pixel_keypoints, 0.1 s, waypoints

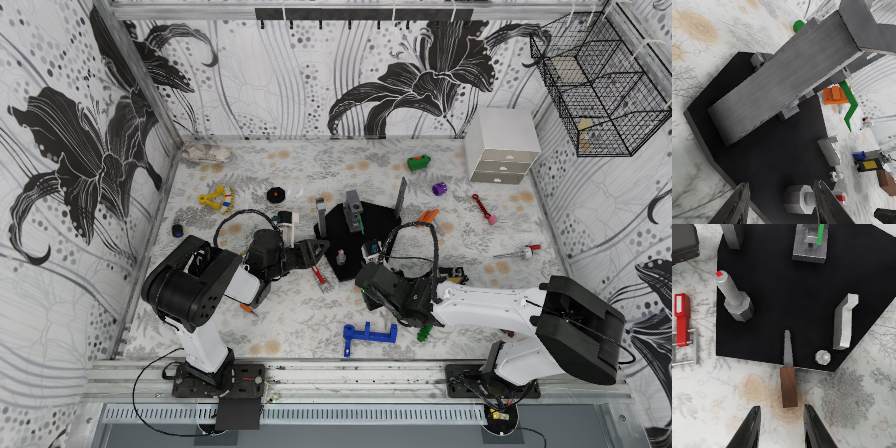R 93 137 891, -22 -12 97, 93 -32 17, 31. L -44 56 951, 73 -29 62, 62 -9 -78, 42. Camera 903, -1 -52 -86

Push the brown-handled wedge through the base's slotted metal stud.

R551568516529590508549574514 L446556500491531497475533503
